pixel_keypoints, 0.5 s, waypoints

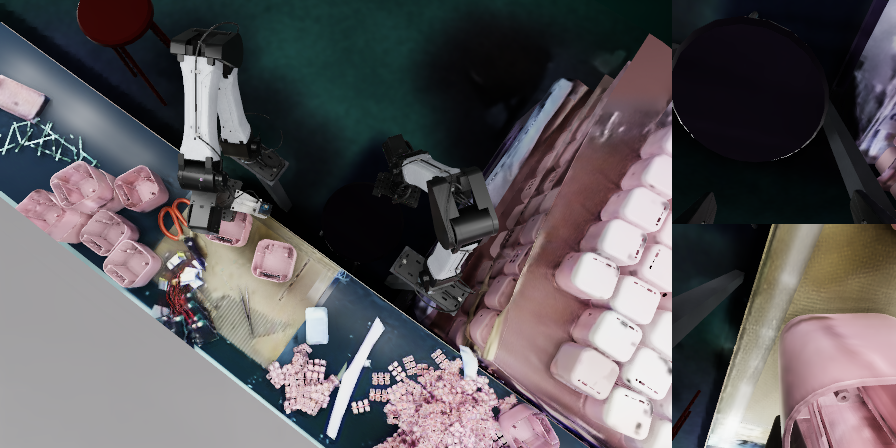R -272 -44 940, -5 19 98, -25 95 -20, 3. L 172 -80 1070, -2 24 97, 95 31 -6, 82. Camera 1728, 0 -16 -99

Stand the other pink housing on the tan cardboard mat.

R385458502399475500398483502 L583425649578463628561432633
